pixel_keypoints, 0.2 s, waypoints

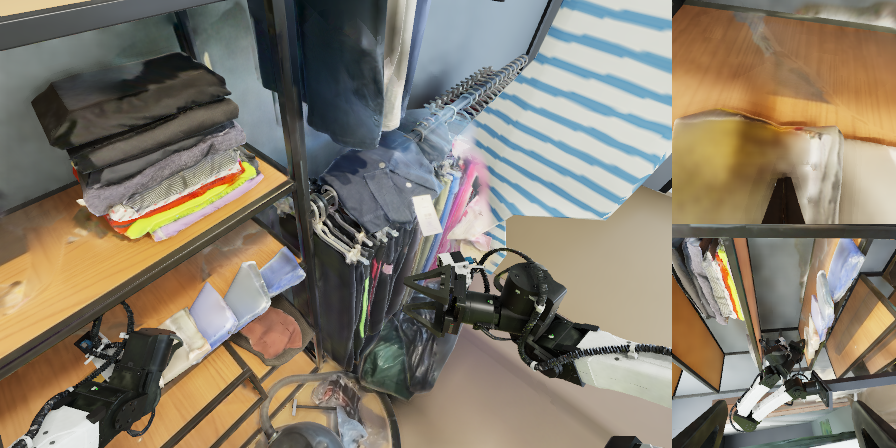R 136 132 564, -94 -12 31, 14 70 70, 90. L -425 287 633, -62 7 78, 57 -65 51, 0. Camera 727, 0 -66 -75

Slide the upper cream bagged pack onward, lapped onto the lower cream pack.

R645628500575581497573632503 L292741468295709477285722476
